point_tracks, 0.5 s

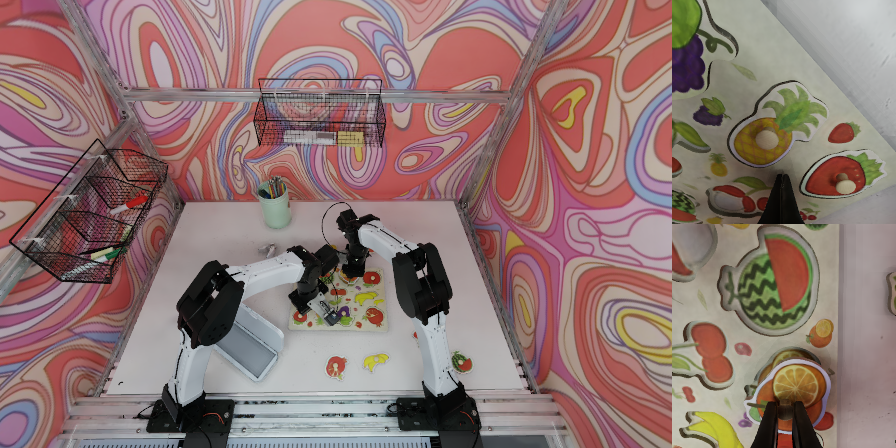R 45 160 990, -13 62 77, 15 -76 64, 12. L -77 248 931, 0 64 77, -75 51 -42, 0. Camera 895, 0 -65 -76
0: (356.6, 252.9, 0.897)
1: (349.4, 277.5, 0.979)
2: (350.5, 269.1, 1.000)
10: (307.8, 286.4, 0.838)
11: (308.1, 307.2, 0.926)
12: (313.3, 303.1, 0.935)

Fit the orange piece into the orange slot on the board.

0: (355.5, 255.6, 0.912)
1: (349.4, 279.2, 0.996)
2: (350.2, 274.1, 1.009)
10: (307.9, 287.1, 0.841)
11: (307.9, 308.2, 0.928)
12: (313.0, 304.2, 0.937)
